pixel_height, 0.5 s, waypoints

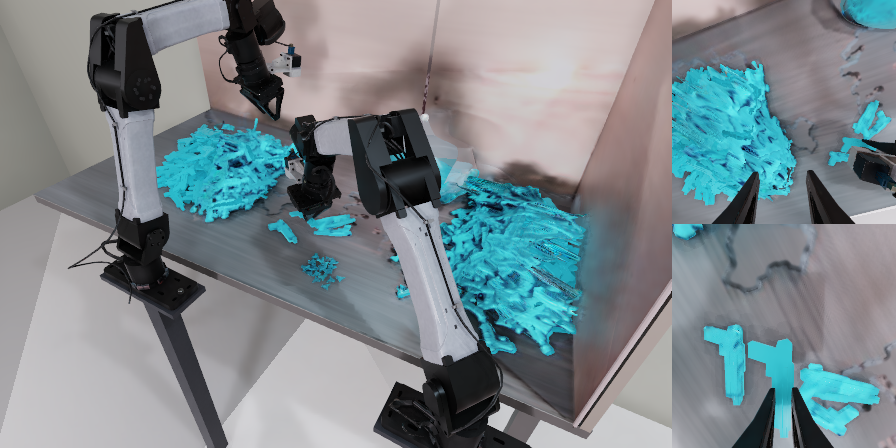R -60 557 748, -17 94 29, 85 0 52, 16. L -154 375 905, 18 95 27, 67 8 -74, 42. Camera 602, 0 62 79, 100 0 0

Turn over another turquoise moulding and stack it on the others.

R291220041502499501485 L270112227500500500501
